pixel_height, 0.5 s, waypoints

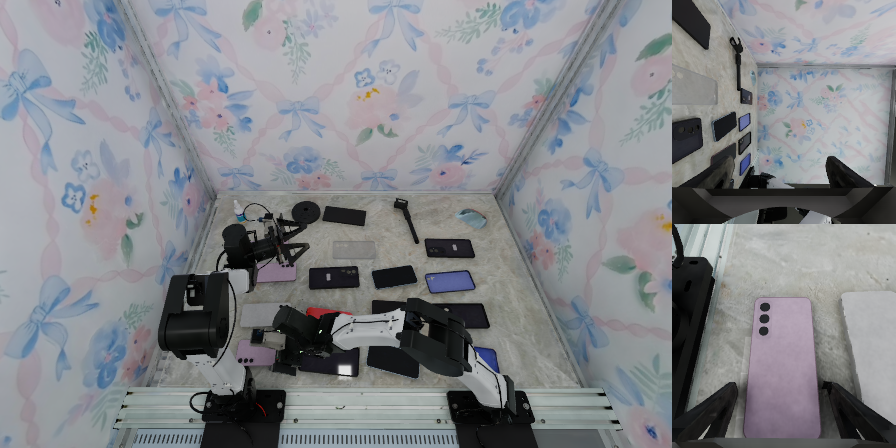R -169 867 248, -65 76 0, 0 0 100, 90. L -90 675 499, 93 0 38, 0 -100 1, 91. Camera 885, 0 78 63, 100 0 0

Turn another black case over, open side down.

R280347064499501495501 L304237209500500500501
